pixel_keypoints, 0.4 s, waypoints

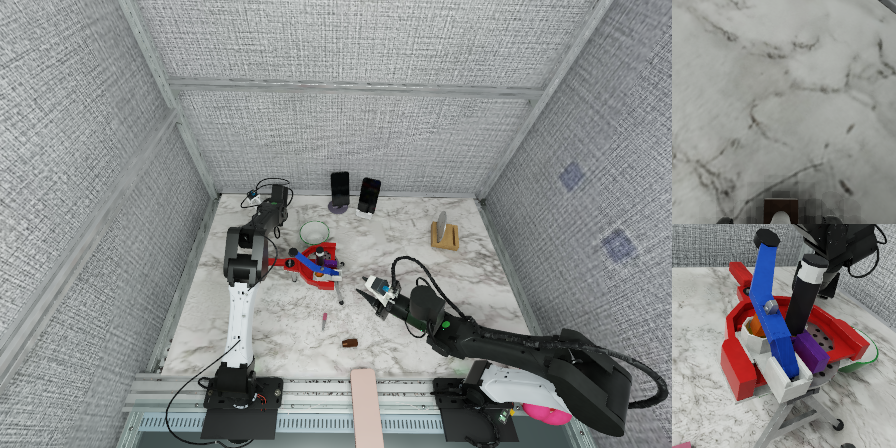R 76 172 766, -78 -34 52, 54 -79 30, 30. L -297 -21 1100, -56 6 82, 65 -58 48, 39. Camera 882, 2 -62 -79

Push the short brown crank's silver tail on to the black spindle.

R566625500524602502531583498 L437489506432484508419499504
